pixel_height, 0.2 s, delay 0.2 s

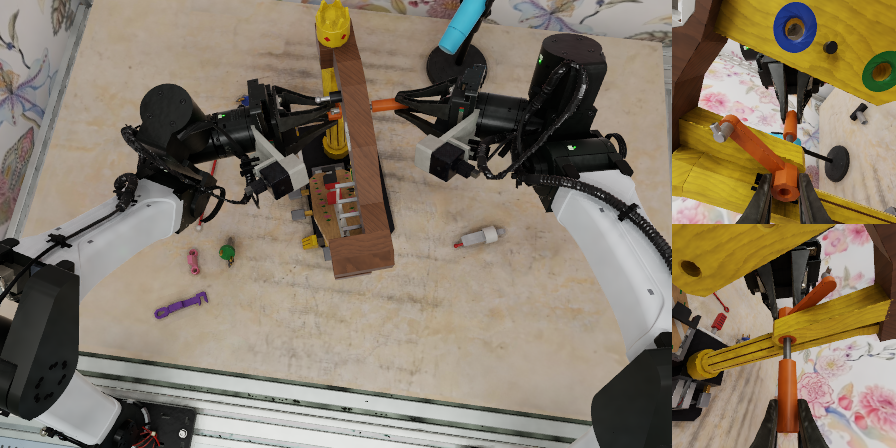R 84 528 295, -93 21 30, -5 -88 46, 13. L -15 529 283, 98 -4 20, 12 92 -38, 19. Camera 764, -1 97 25, 100 1 0

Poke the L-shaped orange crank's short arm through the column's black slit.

R385111239501493500487 L328113235500500500481
